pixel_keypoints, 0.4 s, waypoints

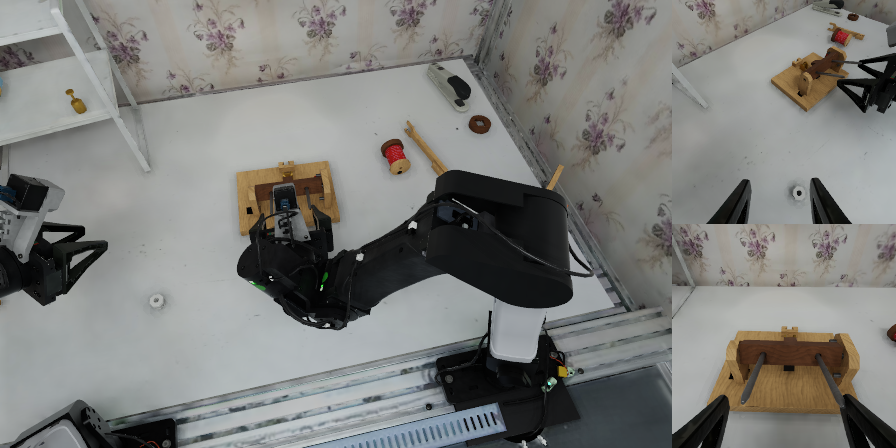R -80 -14 733, -18 -65 74, 98 -16 10, 83. L -339 22 585, 46 -31 83, 84 46 -29, 43. Camera 712, 0 -54 -84

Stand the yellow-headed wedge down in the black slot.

R482573469435517480496484474 L154579499268541500237508500
